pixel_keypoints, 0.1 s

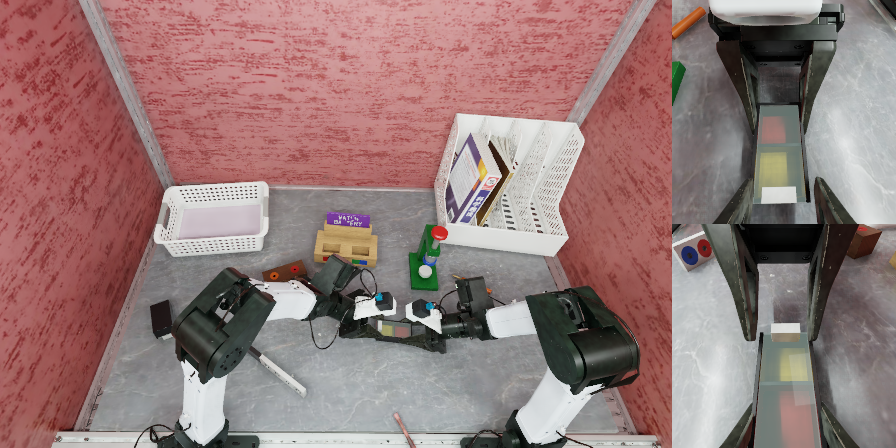R 166 259 913, -87 24 43, 10 -77 63, 44. L 99 240 897, 78 47 42, -12 77 -63, 44. Camera 884, 2 -64 -77

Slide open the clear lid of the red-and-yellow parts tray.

R618651500569666515568654485 L503621501542666505542632499
